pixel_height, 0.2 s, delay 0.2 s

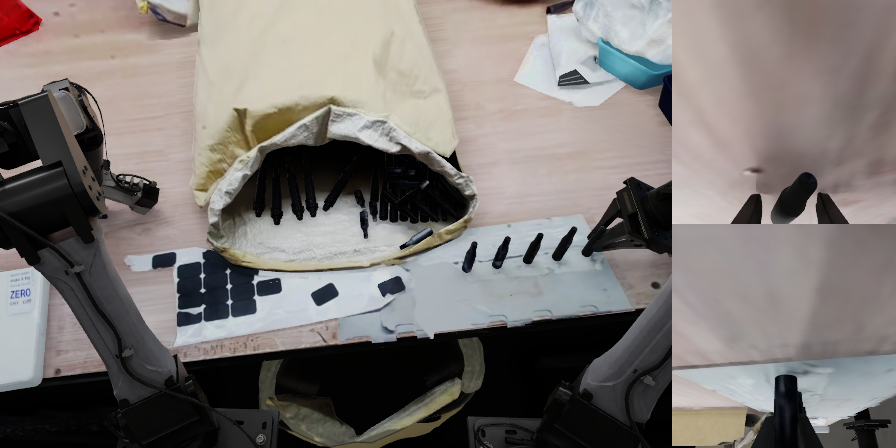R 350 677 392, -55 84 1, -3 0 -100, 14. L -474 701 494, -41 91 -4, 8 -1 -100, 35. Camera 717, -5 84 54, 100 6 0

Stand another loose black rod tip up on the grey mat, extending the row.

R600241039500500500522 L085213016500501499466
